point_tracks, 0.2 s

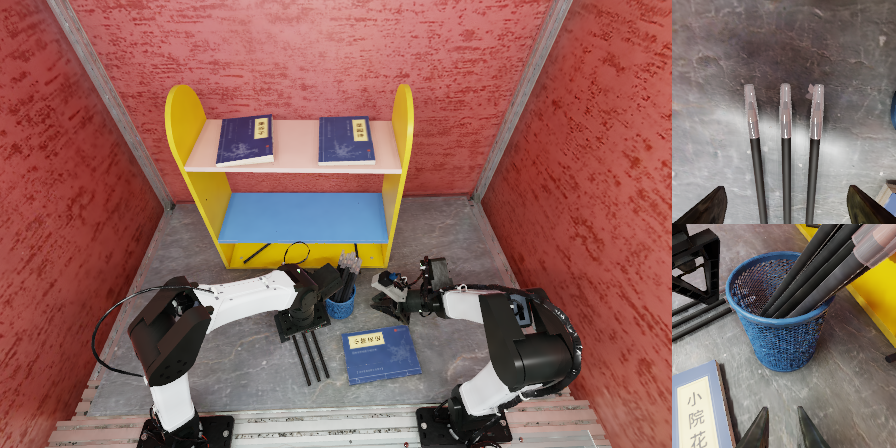R 107 213 857, -83 19 52, 26 -70 66, 19. L -85 272 828, -5 60 80, 93 -27 26, 79. Camera 855, 0 -66 -75
0: (419.0, 300.5, 0.795)
1: (374.5, 309.5, 0.845)
2: (377.1, 297.0, 0.870)
10: (301.4, 311.0, 0.732)
11: (321.0, 322.2, 0.840)
12: (284.8, 335.6, 0.815)

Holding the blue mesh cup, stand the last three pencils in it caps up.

0: (418.5, 298.9, 0.793)
1: (373.4, 307.7, 0.840)
2: (375.8, 294.9, 0.865)
10: (301.4, 311.1, 0.732)
11: (321.2, 322.1, 0.841)
12: (284.5, 335.7, 0.815)
